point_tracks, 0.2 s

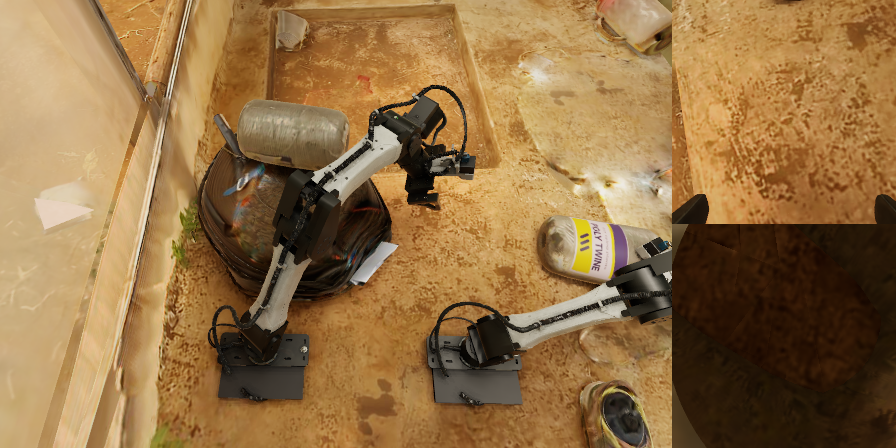R 697 143 962, -24 3 97, 91 -34 23, 93. L 234 -82 946, 60 44 67, -23 90 -38, 94. Camera 957, -2 -48 -88
0: (691.7, 291.9, 0.846)
1: (618.1, 294.8, 0.949)
2: (654.2, 276.4, 0.975)
10: (414.0, 159.8, 0.865)
11: (435.3, 210.3, 0.924)
12: (442.1, 167.3, 0.967)

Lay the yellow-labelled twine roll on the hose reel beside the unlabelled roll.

0: (673.5, 269.0, 0.850)
1: (600.5, 275.5, 0.945)
2: (632.0, 253.4, 0.980)
10: (414.0, 159.8, 0.865)
11: (435.3, 210.3, 0.924)
12: (442.1, 167.2, 0.967)
